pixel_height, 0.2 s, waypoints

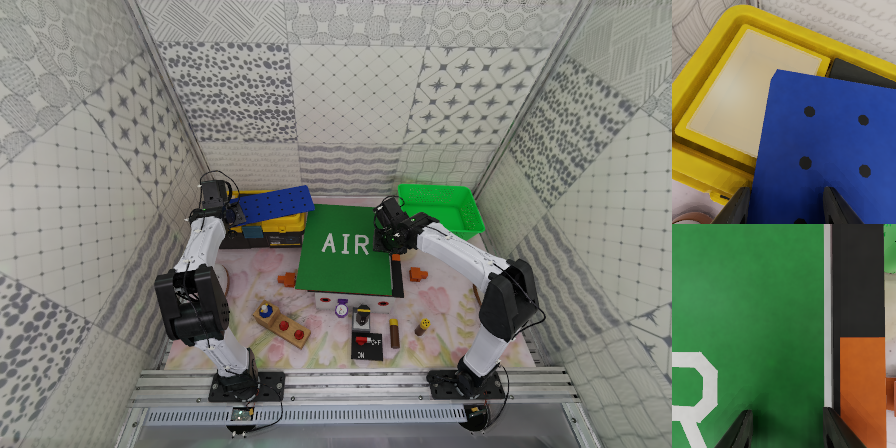R 169 731 511, -9 89 44, 99 13 -5, 45. L -337 690 591, -20 73 66, 91 -11 39, 47. Camera 886, 2 77 63, 100 -2 0

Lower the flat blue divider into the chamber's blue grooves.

R383245155500500500500 L232218196499496500499
